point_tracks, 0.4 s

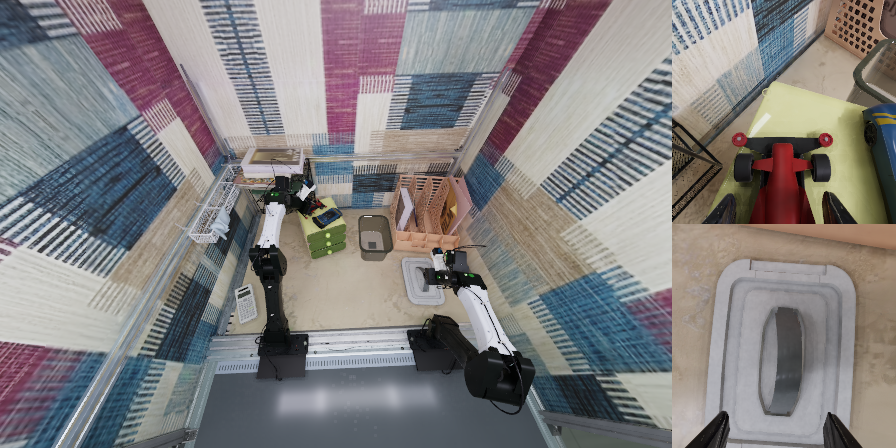R 421 225 842, 2 18 98, 100 -1 -2, 53. L -116 -99 939, 63 -2 77, 64 58 -50, 51. Camera 925, -2 -63 -78
0: (446.6, 277.6, 0.724)
1: (423.3, 275.1, 0.843)
2: (440.0, 275.0, 0.841)
10: (292.6, 202.1, 0.846)
11: (316.6, 207.7, 0.921)
12: (308.3, 200.0, 0.957)

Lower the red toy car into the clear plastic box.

0: (446.7, 277.8, 0.723)
1: (423.5, 275.1, 0.842)
2: (439.9, 275.0, 0.840)
10: (293.5, 203.0, 0.858)
11: (316.2, 207.9, 0.936)
12: (309.8, 201.9, 0.965)
